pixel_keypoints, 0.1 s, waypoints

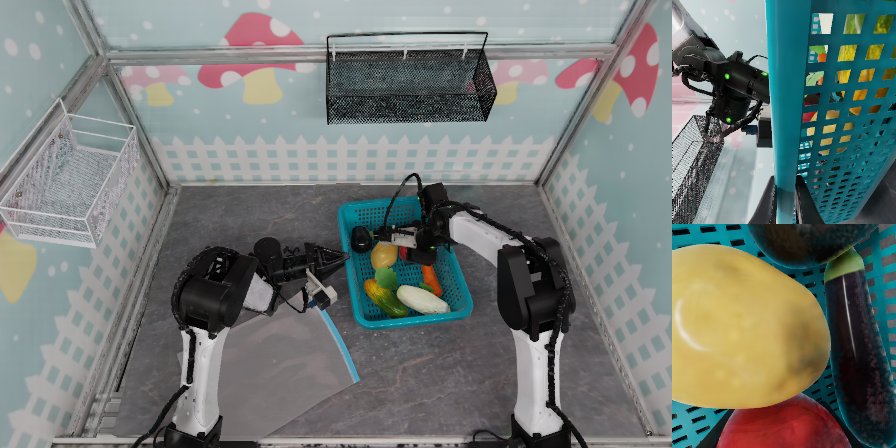R 191 72 1038, -28 35 89, 13 -91 40, 54. L 19 81 941, 97 -18 14, 0 63 77, 12. Camera 887, 0 -63 -78

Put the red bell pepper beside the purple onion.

R595518496572558497573523495 L458566499508555496508547504
